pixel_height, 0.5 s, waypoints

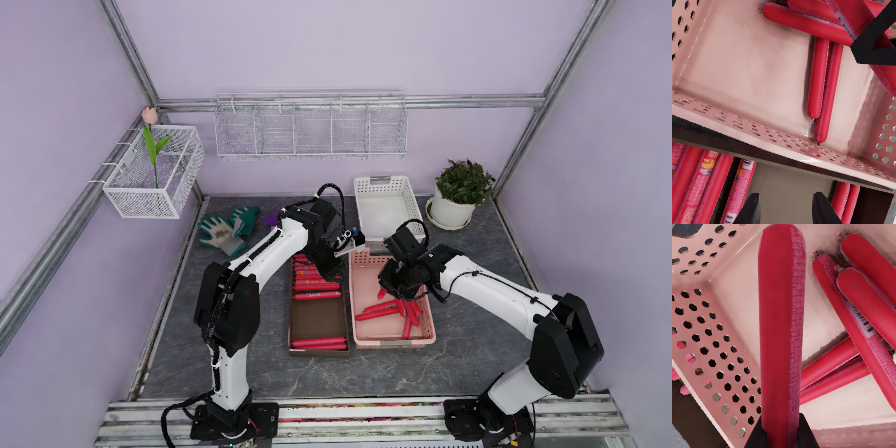R 135 762 406, -30 92 26, 78 39 -49, 16. L 15 744 430, 48 87 -9, 38 -30 -88, 32. Camera 870, 0 77 64, 100 0 0

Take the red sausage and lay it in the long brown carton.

R372284153522516520494 L358273173477481488500
